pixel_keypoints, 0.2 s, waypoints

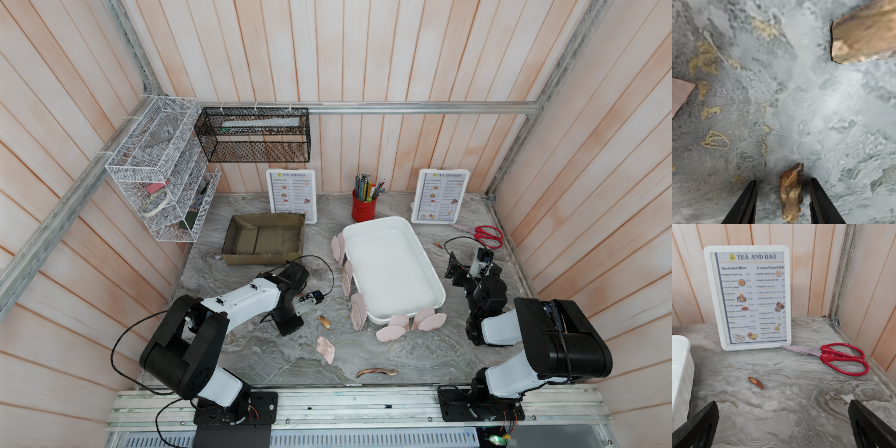R 397 101 889, 15 -68 72, 99 12 -10, 94. L -136 296 874, 2 61 79, 52 67 -53, 37. Camera 879, -1 -63 -78

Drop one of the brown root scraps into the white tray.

L448627498455655508452647486
